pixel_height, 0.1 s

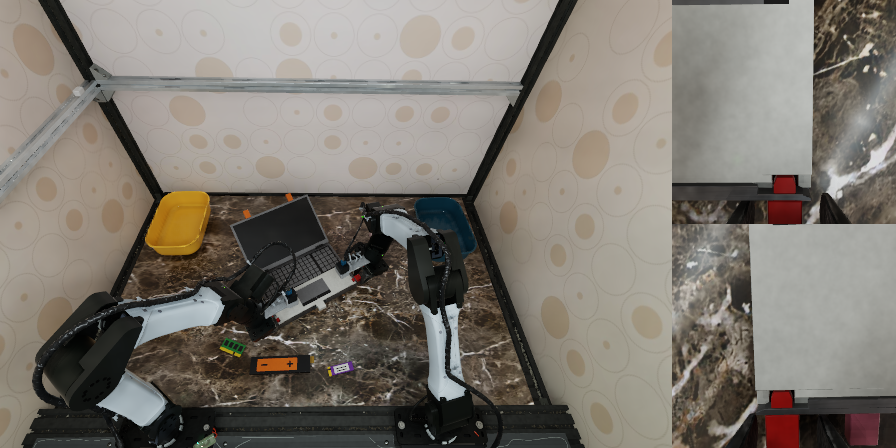R 89 852 516, -31 94 -17, -51 -1 86, 36. L -156 847 362, 29 94 18, 51 1 -86, 37. Camera 875, 2 76 65, 100 -2 0

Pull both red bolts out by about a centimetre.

R360276023500500500470 L271324028500500500468
